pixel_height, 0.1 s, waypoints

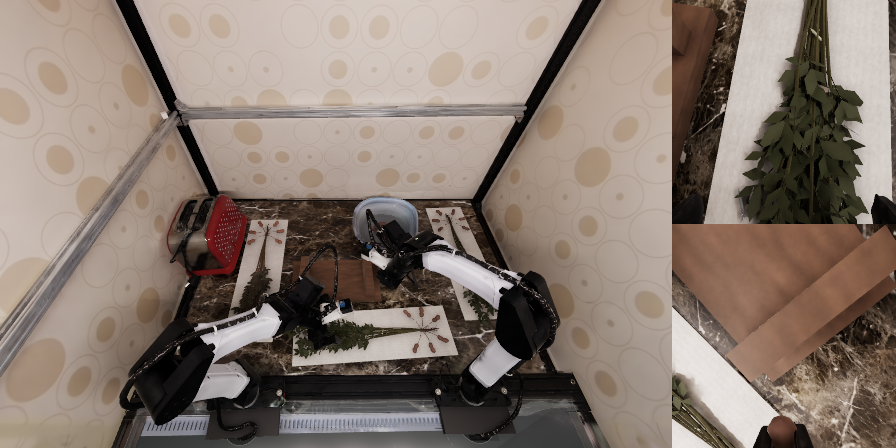R 154 773 416, -21 96 16, 61 0 79, 12. L -3 828 295, 61 79 10, 16 -1 -99, 95. Camera 896, 0 77 64, 100 0 0

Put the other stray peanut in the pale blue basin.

R386257126503538508498 L343326075501514494500
